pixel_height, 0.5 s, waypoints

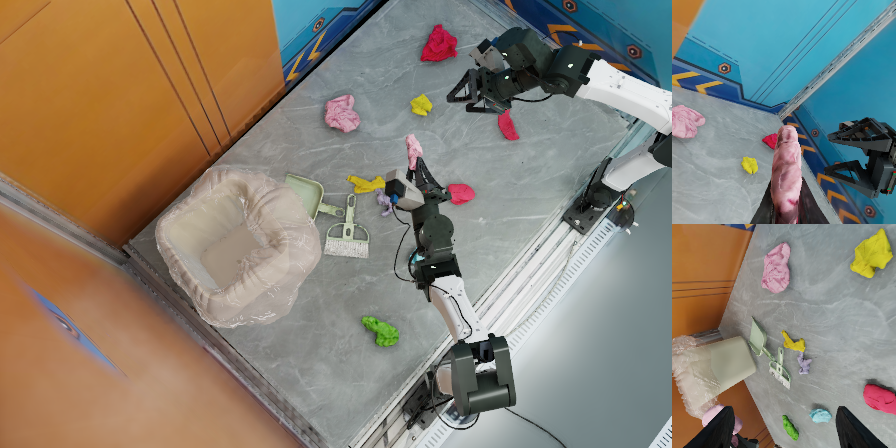R 281 1170 589, -70 71 -2, 71 70 4, 71. L 177 1161 442, -12 2 99, 72 -69 10, 14. Camera 1410, 1 97 26, 100 -1 0

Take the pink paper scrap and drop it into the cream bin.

R465102245498498500501 L389170290477489506495
